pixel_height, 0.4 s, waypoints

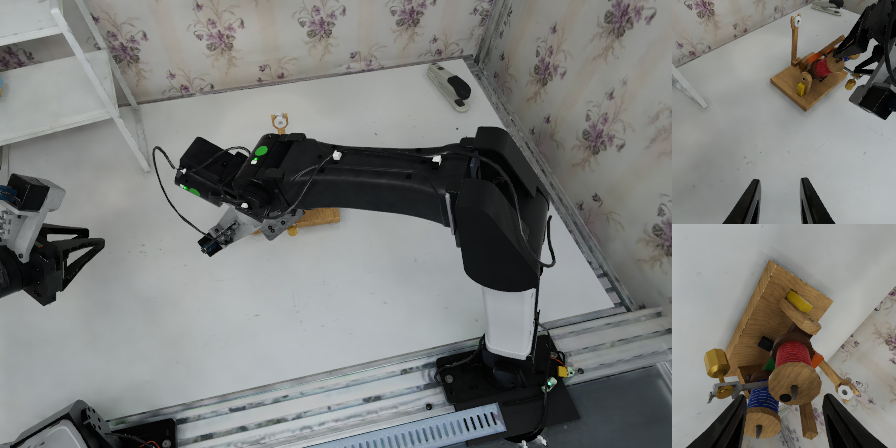R -106 571 411, -8 80 60, -62 -51 60, 57. L -337 506 295, 46 53 71, 84 0 -55, 29. Camera 712, 0 84 54, 100 0 0

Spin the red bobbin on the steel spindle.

R268195159494557548501 L087240206500500500501
